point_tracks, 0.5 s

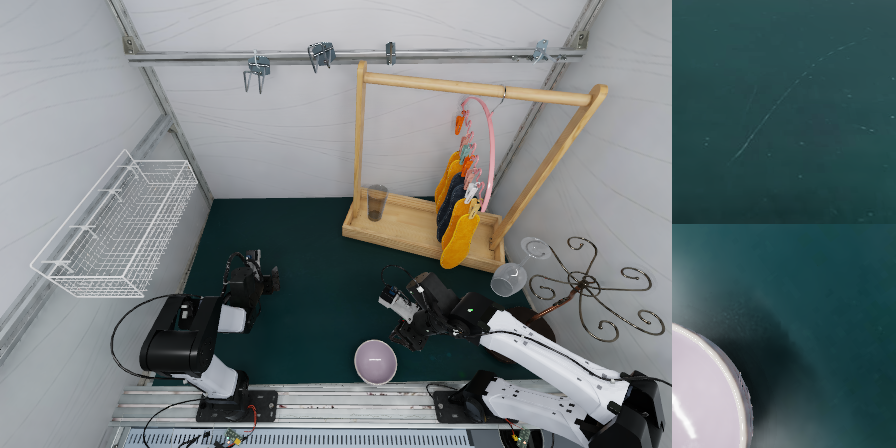R 161 275 740, -44 45 77, 59 -51 63, 51. L -244 155 946, 2 -37 93, 100 -2 -3, 91. Camera 866, -1 -66 -75
0: (430.5, 321.4, 0.647)
1: (391.7, 340.7, 0.718)
2: (404.2, 320.3, 0.763)
10: (251.4, 292.4, 0.835)
11: (278.9, 270.5, 0.944)
12: (245.6, 271.1, 0.948)

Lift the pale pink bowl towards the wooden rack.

0: (433.7, 329.8, 0.644)
1: (396.3, 351.8, 0.711)
2: (408.2, 331.3, 0.757)
10: (251.4, 292.4, 0.835)
11: (278.9, 270.5, 0.944)
12: (245.6, 271.0, 0.948)
